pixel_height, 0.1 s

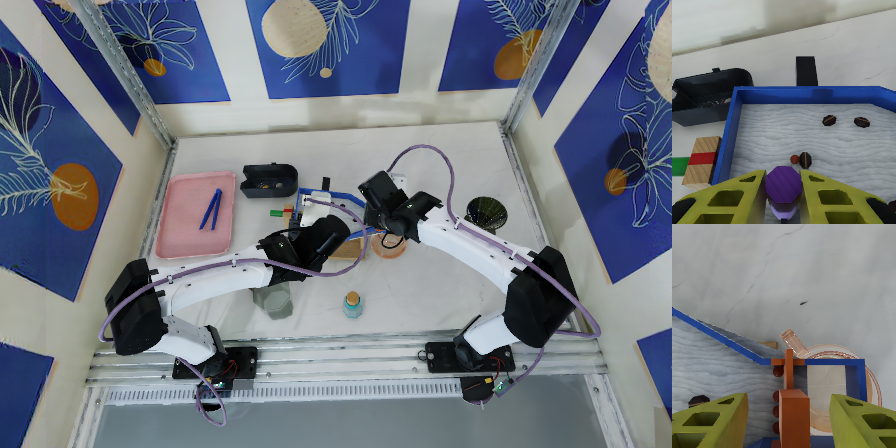R 75 773 492, -9 81 58, 98 16 -8, 41. L -90 732 467, -1 46 89, 98 17 -8, 14. Camera 935, -4 86 52, 100 5 0

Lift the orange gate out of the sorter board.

R382214162500500500499 L314215198501500500486
